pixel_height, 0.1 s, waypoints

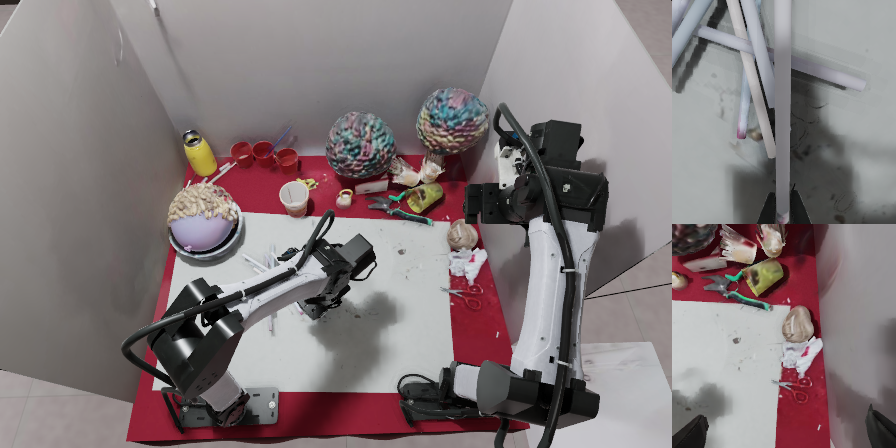R 273 624 385, 0 88 48, 100 0 0, 92. L -45 871 294, -13 98 11, 74 2 67, 7. Camera 931, -1 87 49, 100 1 0

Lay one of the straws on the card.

R494207307 L325302078503560499494
